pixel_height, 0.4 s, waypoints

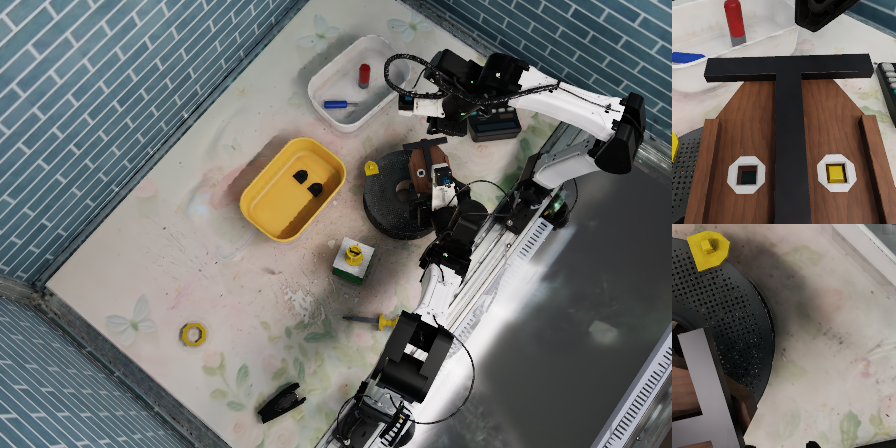R 205 1227 562, -34 94 3, 7 -1 100, 22. L 210 1273 445, -15 43 89, 98 -3 18, 84. Camera 1417, 0 96 27, 100 0 0

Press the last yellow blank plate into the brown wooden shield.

R432125190500499500499 L430192115494499502459
